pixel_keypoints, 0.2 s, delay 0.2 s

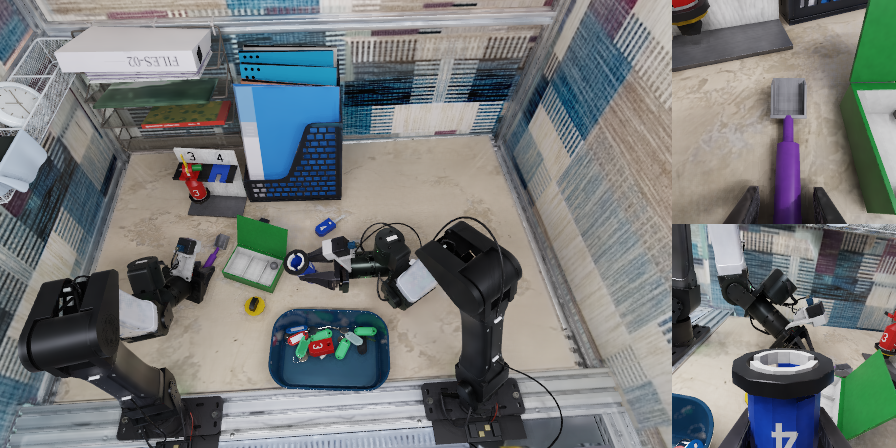R -65 93 846, -100 5 -3, -6 -89 46, 40. L -324 108 981, 30 -36 89, 94 29 -20, 36. Camera 889, 0 -56 -83

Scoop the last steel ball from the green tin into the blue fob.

R526561500470572511469559489 L337602497372567501365563494
